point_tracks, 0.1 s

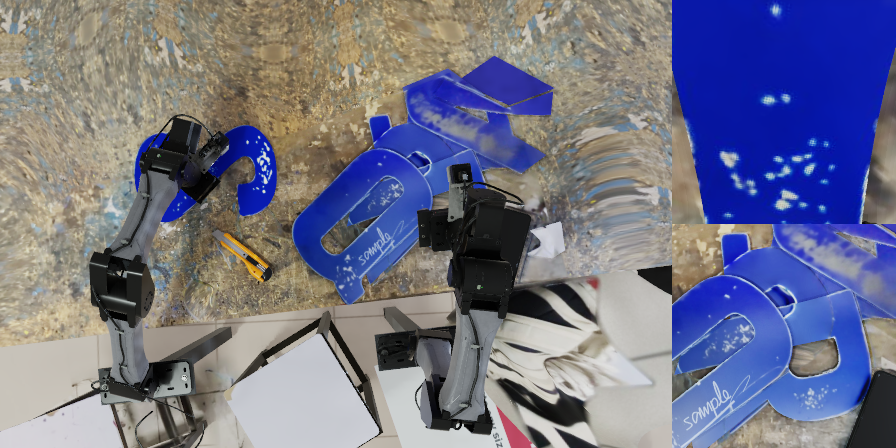R 205 -24 1101, -3 -42 91, 99 -11 -1, 92. L -311 -103 1419, 5 3 100, 75 66 -6, 64. Camera 1422, -1 -6 -100
0: (467.3, 240.4, 0.993)
1: (420.5, 213.5, 1.102)
2: (483.7, 206.8, 1.101)
10: (183.7, 172.9, 1.299)
11: (212.7, 190.8, 1.416)
12: (185.5, 166.8, 1.421)

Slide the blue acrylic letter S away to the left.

10: (159.1, 178.6, 1.279)
11: (188.2, 191.5, 1.397)
12: (165.1, 175.4, 1.400)
